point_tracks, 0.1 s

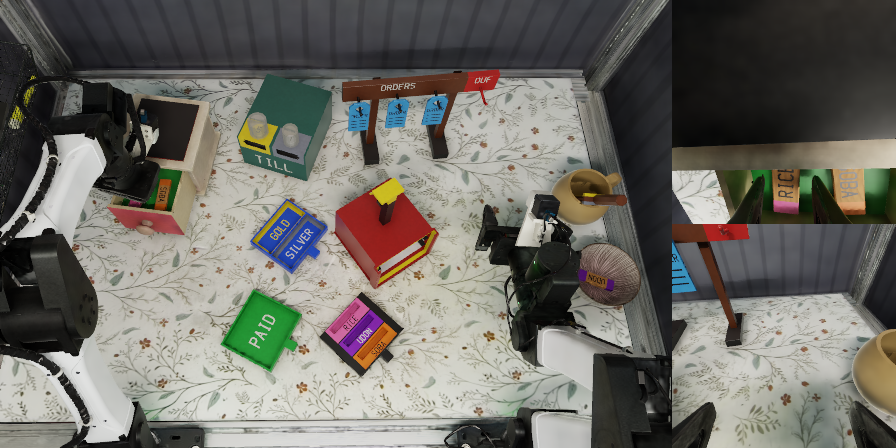R 312 -17 898, 4 -75 65, 100 7 1, 91. L -357 -63 936, -9 23 97, 96 27 2, 31. Camera 928, 1 -40 -92
0: (529.9, 270.7, 0.820)
1: (484.1, 212.2, 0.898)
2: (548.0, 216.5, 0.899)
10: (116.3, 166.4, 0.820)
11: (151.5, 192.8, 0.937)
12: (124.2, 185.2, 0.936)

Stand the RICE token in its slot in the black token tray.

0: (529.9, 270.7, 0.820)
1: (484.1, 212.1, 0.898)
2: (548.1, 216.5, 0.899)
10: (117.2, 167.6, 0.823)
11: (152.1, 193.1, 0.940)
12: (124.9, 185.8, 0.939)
